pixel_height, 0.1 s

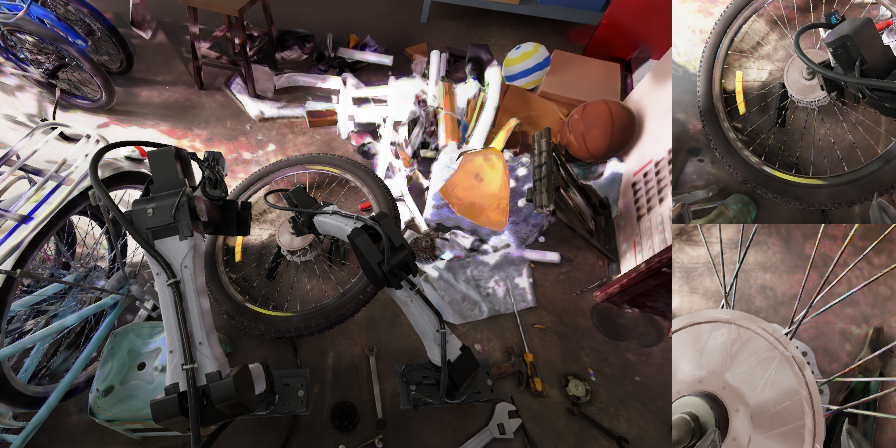R -99 940 609, -13 84 53, 95 -5 32, 57. L -227 580 394, 5 82 57, 100 0 -9, 89. Camera 1089, -1 84 54, 100 1 0

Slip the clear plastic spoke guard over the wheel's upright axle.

R309210222505501504501 L226216508500500500501
